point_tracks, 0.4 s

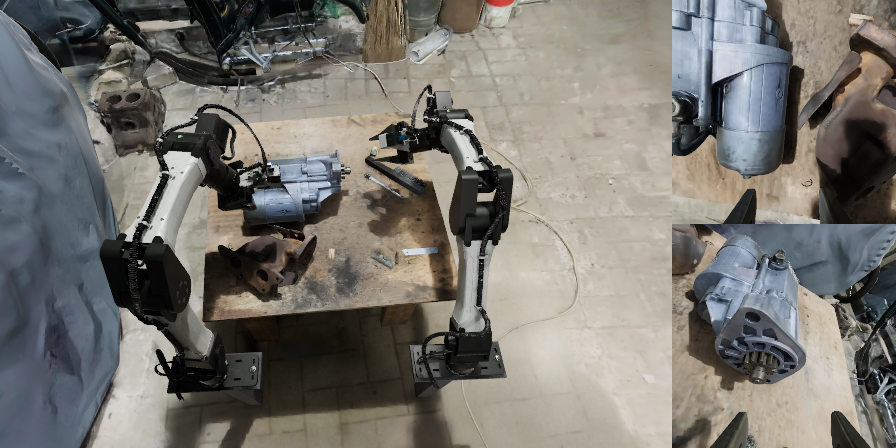R 102 -193 996, -91 12 39, -15 -99 -5, 51. L -200 -58 904, 32 31 90, 17 91 -38, 39. Camera 931, -2 -51 -86
0: (421.9, 140.1, 0.949)
1: (377.5, 163.0, 0.998)
2: (373.7, 135.8, 0.994)
10: (221.0, 177.8, 0.796)
11: (252.0, 210.4, 0.893)
12: (249.8, 188.2, 0.915)

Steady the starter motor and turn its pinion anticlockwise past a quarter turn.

0: (427.7, 137.5, 0.936)
1: (382.8, 160.4, 0.990)
2: (379.3, 132.3, 0.986)
10: (219.4, 177.7, 0.787)
11: (251.0, 208.9, 0.886)
12: (249.1, 185.9, 0.906)
